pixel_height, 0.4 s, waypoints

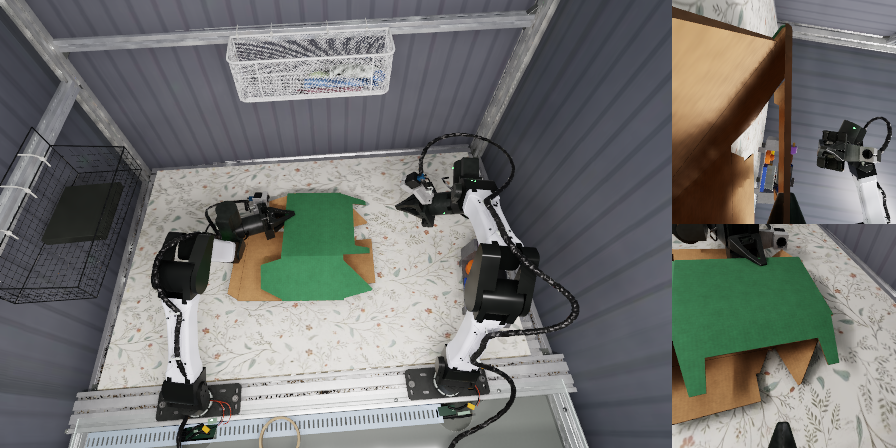R 159 789 515, -83 50 25, 28 -1 96, 0. L -147 886 556, 93 6 35, 1 -99 14, 2. Camera 962, -1 86 51, 100 1 0

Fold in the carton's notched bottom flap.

R400207174500500500500 L289210086508492501498
